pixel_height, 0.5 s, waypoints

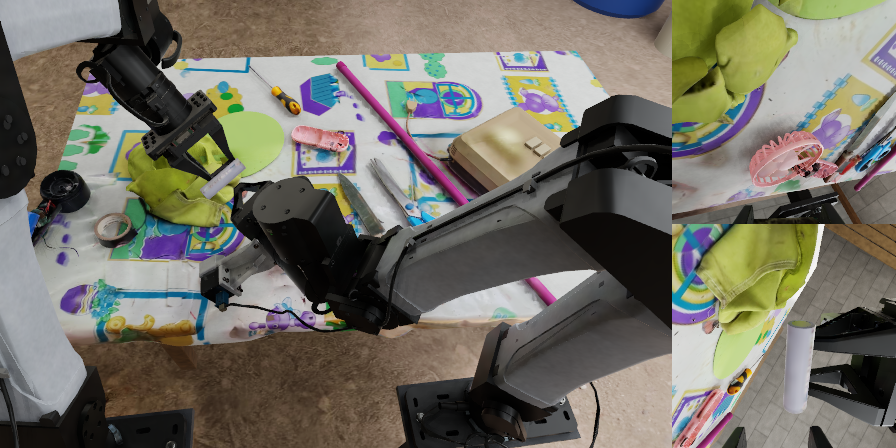R -86 444 346, -53 34 78, -51 -86 3, 35. L -138 456 409, 51 85 -11, 74 -37 56, 37. Camera 556, 5 82 57, 100 -6 0

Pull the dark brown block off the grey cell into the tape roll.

R244191123503501502499 L221164107495496497463
